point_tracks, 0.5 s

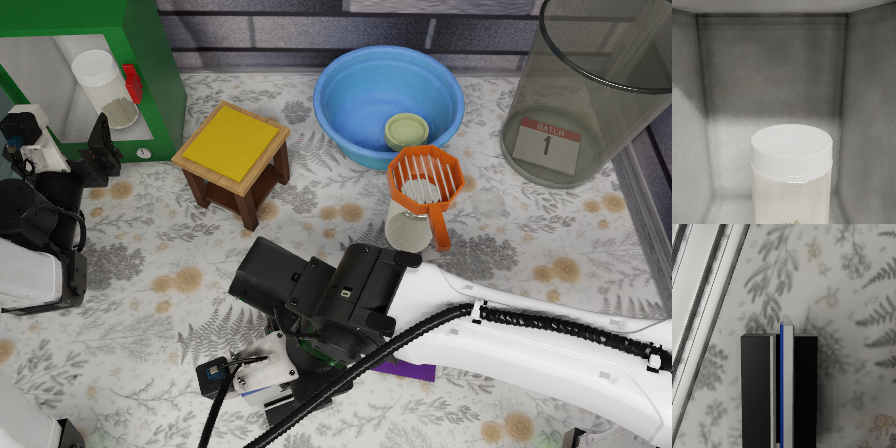R -56 180 565, -34 55 76, -35 -82 44, 4. L -378 -145 682, -4 -93 38, 100 -3 4, 83. Camera 709, 2 -49 -87
0: (320.7, 337.9, 0.474)
1: (292.3, 385.2, 0.560)
2: (286.2, 365.9, 0.571)
10: (57.3, 198.8, 0.637)
11: (108.7, 122.2, 0.684)
12: (35.7, 123.8, 0.680)

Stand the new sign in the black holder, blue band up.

0: (322.4, 337.8, 0.467)
1: (295.7, 385.1, 0.555)
2: (290.5, 368.7, 0.564)
10: (67.4, 164.5, 0.679)
11: (119.4, 93.8, 0.715)
12: (53.0, 90.3, 0.717)
